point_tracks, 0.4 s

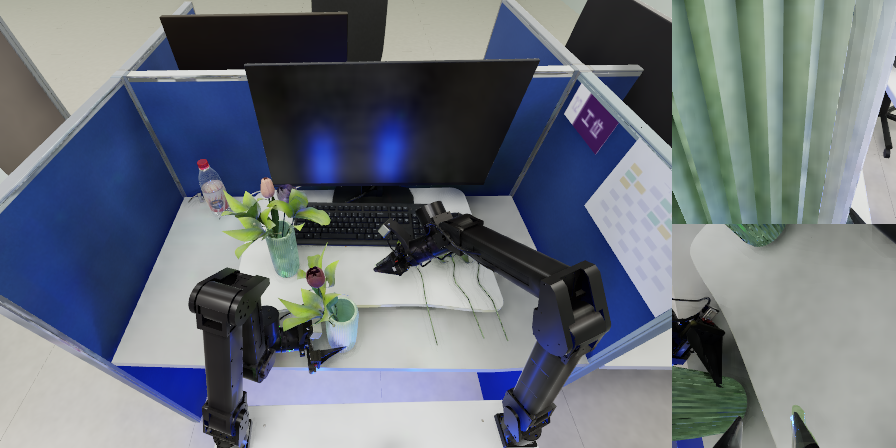R 110 108 832, -78 40 48, 42 -23 88, 23. L 7 271 817, 98 -5 20, 17 75 -64, 72. Camera 854, -2 -64 -77
0: (422.9, 249.6, 0.774)
1: (377.0, 269.9, 0.813)
2: (382.3, 264.0, 0.851)
10: (289.9, 339.1, 0.793)
11: (342.0, 351.7, 0.788)
12: (335.5, 316.0, 0.847)

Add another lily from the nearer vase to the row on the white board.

0: (416.8, 251.8, 0.760)
1: (368.4, 273.2, 0.769)
2: (368.8, 264.5, 0.810)
10: (289.7, 339.2, 0.794)
11: (341.6, 349.8, 0.792)
12: (335.1, 317.1, 0.847)
